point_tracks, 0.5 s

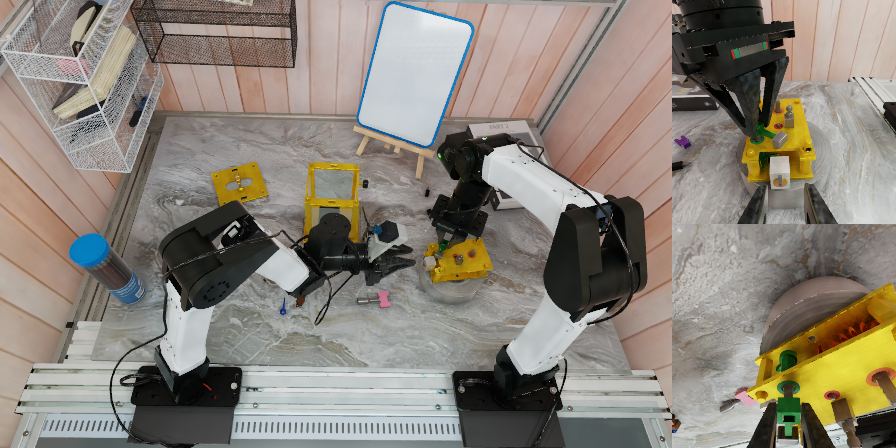R 231 36 847, -10 63 77, 89 41 -22, 13. L 147 66 816, 98 2 21, 10 84 -53, 23. Camera 839, 2 -54 -84
0: (465.5, 202.9, 0.754)
1: (438.3, 237.7, 0.850)
2: (453.3, 244.3, 0.843)
10: (351.0, 256.6, 0.792)
11: (410.5, 266.2, 0.805)
12: (406.4, 247.2, 0.828)

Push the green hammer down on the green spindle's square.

0: (464.8, 204.8, 0.758)
1: (440.7, 240.5, 0.853)
2: (449.7, 244.5, 0.849)
10: (351.0, 256.6, 0.792)
11: (410.5, 266.3, 0.805)
12: (406.4, 247.1, 0.828)
